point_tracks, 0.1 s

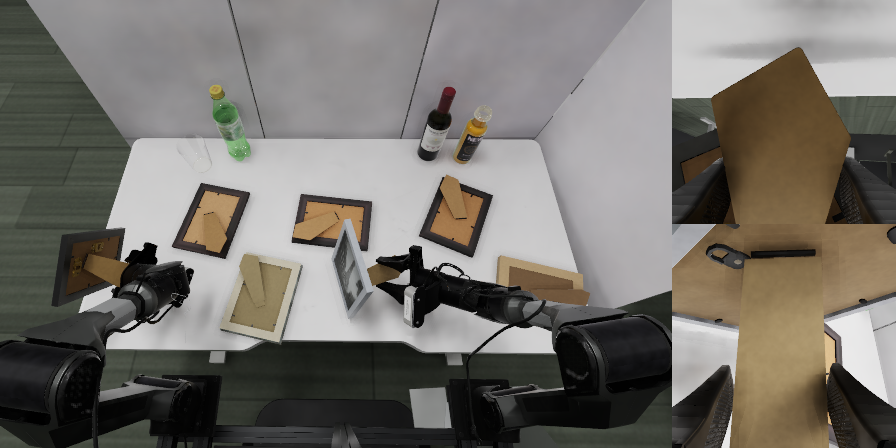R 100 104 761, -82 -14 55, -5 -95 -31, 49. L -445 111 761, -75 5 66, -22 92 -32, 57. Camera 848, -1 -44 -90
0: (438.7, 286.6, 0.695)
1: (383.2, 287.8, 0.772)
2: (383.0, 258.2, 0.750)
10: (148.7, 279.4, 0.682)
11: (117.9, 294.3, 0.749)
12: (132.9, 259.0, 0.774)

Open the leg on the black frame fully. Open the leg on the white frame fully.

0: (438.7, 286.6, 0.695)
1: (383.1, 279.0, 0.765)
2: (383.0, 267.4, 0.757)
10: (153.6, 284.1, 0.691)
11: (123.0, 288.5, 0.758)
12: (133.8, 273.6, 0.776)
